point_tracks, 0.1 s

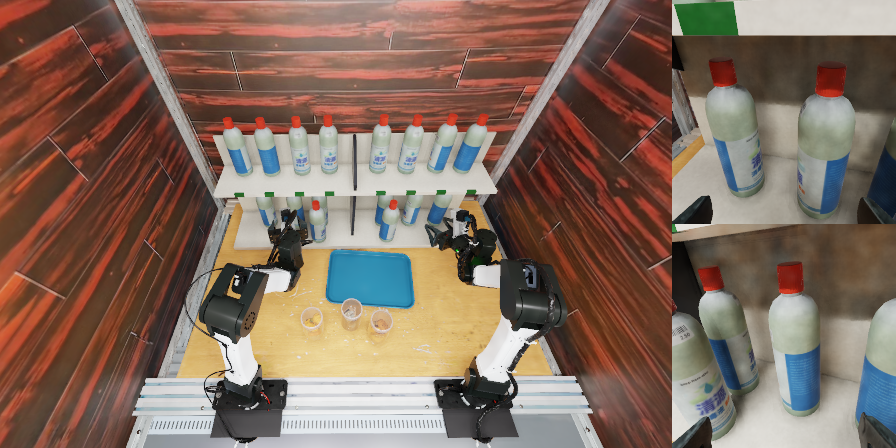R 353 -1 951, -46 -62 64, 89 -29 35, 81. L -173 -9 943, -25 -69 68, 97 -17 18, 81. Camera 902, -1 -63 -78
0: (462.5, 246.8, 0.874)
1: (425.6, 228.1, 0.933)
2: (447.4, 219.7, 0.969)
10: (291.2, 247.1, 0.862)
11: (300.7, 218.9, 0.952)
12: (271.6, 223.9, 0.934)

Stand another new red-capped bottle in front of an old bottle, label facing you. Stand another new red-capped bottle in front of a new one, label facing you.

0: (470.3, 243.3, 0.879)
1: (432.1, 225.6, 0.926)
2: (452.7, 213.7, 0.960)
10: (287.4, 245.7, 0.872)
11: (296.1, 215.8, 0.955)
12: (267.1, 221.9, 0.937)
